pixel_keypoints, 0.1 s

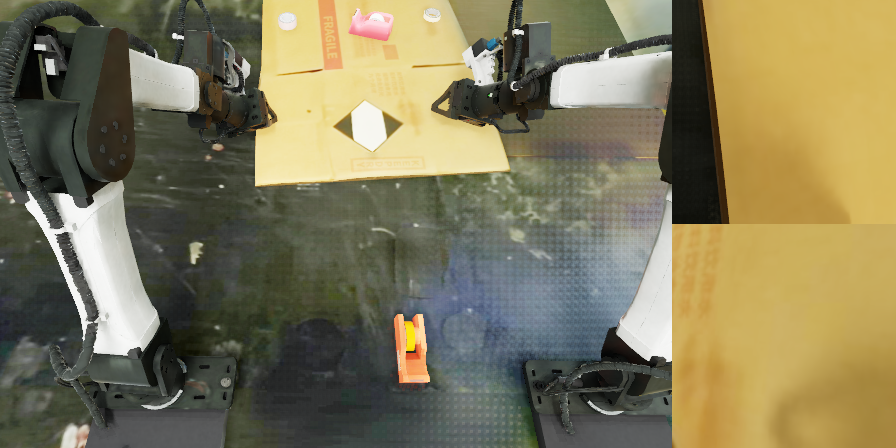R 223 -235 747, -51 -13 85, 85 5 52, 46. L -150 -213 752, 37 -9 92, 91 -14 -38, 46. Camera 596, 2 -46 -89

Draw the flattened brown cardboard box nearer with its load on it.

R671357473607367482627378477 L396357465451369460427380466
